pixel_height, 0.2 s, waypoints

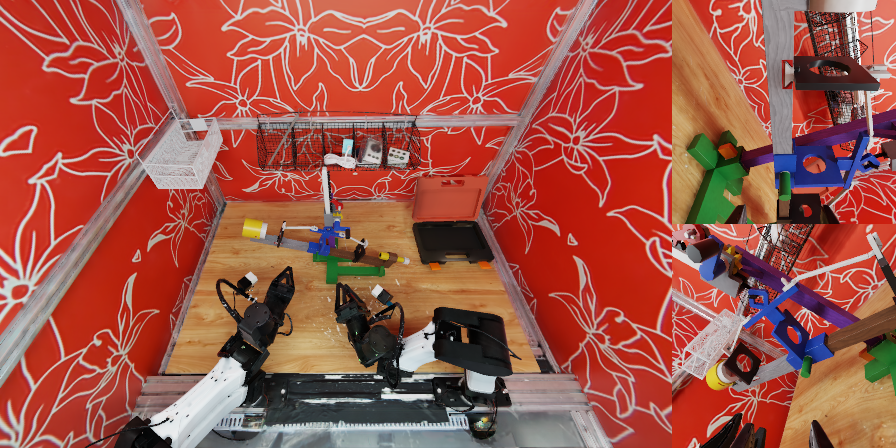R 12 691 357, -35 -13 93, 43 86 28, 30. L -151 699 407, 21 4 98, 36 -93 -4, 41. Camera 881, -1 76 65, 100 1 0

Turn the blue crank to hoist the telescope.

done
